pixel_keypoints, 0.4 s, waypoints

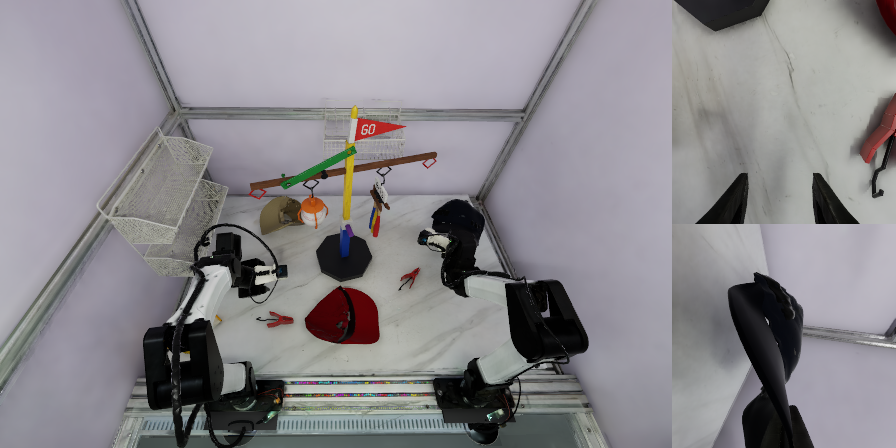R 400 31 935, 37 -49 79, 10 -82 -56, 4. L -216 176 868, 32 30 90, 14 93 -35, 47. Camera 885, 1 -64 -77

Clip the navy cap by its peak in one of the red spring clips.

R619545500619517497621512503 L400593463424636430428598458
